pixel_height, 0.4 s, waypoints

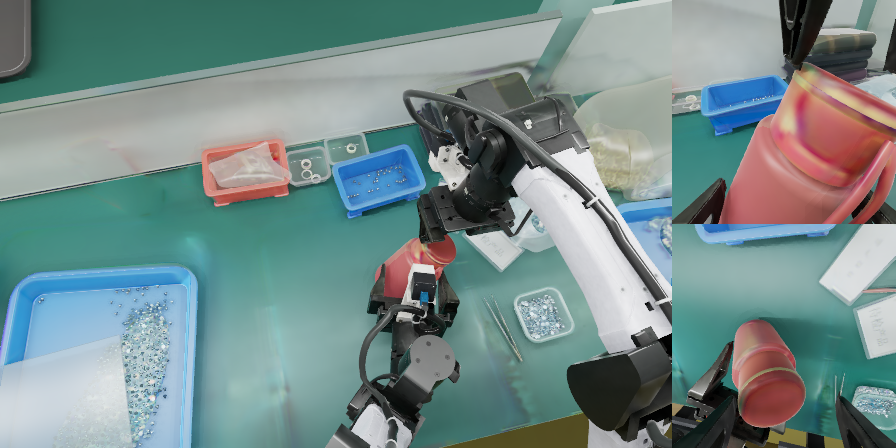R 163 655 266, -15 99 -4, 96 16 24, 72. L 120 738 227, 11 22 97, 99 0 -11, 85. Camera 810, 0 92 39, 100 0 0

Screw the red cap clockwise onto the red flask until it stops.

R460218203516500502499 L412273073500500502499
